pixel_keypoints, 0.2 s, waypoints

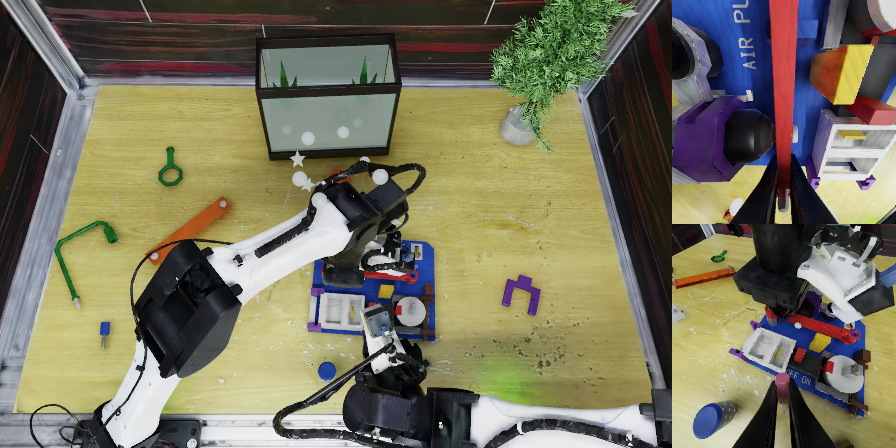R 56 182 767, -29 -46 84, 94 -32 15, 12. L 13 85 853, -3 40 91, -8 91 -41, 10. Camera 857, 1 -42 -91

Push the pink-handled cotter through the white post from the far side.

R568753499532672500543666498 L510534500506587497507553503
